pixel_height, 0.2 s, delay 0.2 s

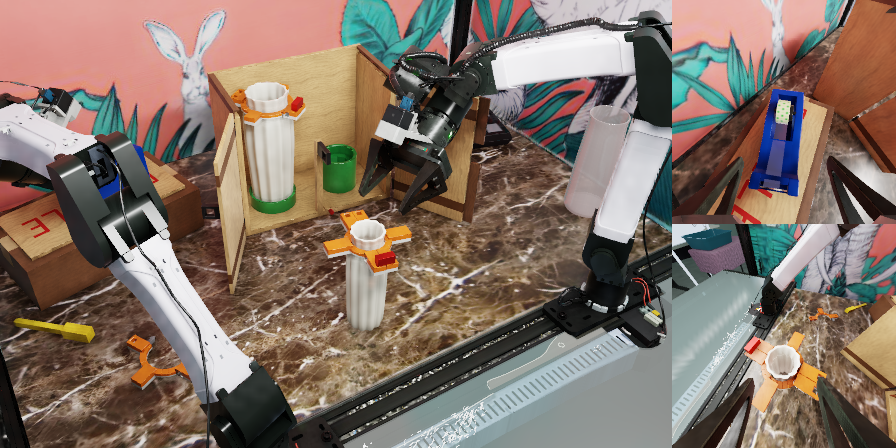R 74 586 806, -55 49 -67, -77 -1 63, 67. L -407 619 928, 31 58 76, 93 -3 -36, 92. Camera 797, 0 62 78, 100 0 0

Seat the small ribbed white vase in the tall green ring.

R388197210500500500501 L078170169500500503501
